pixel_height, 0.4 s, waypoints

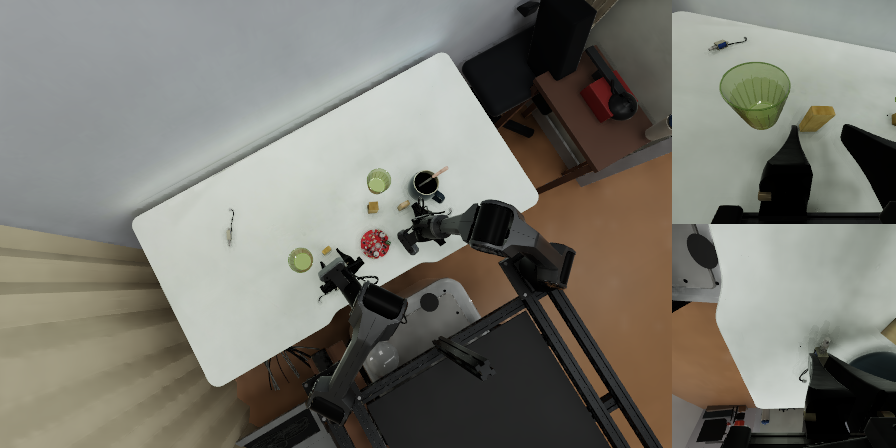R 286 1230 186, 26 94 23, -57 -4 82, 12. L -14 1206 72, -44 58 69, 79 -13 60, 54. Camera 1258, 0 99 15, 100 0 0

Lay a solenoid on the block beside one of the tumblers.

R430221057506524505488 L328259112496503488501
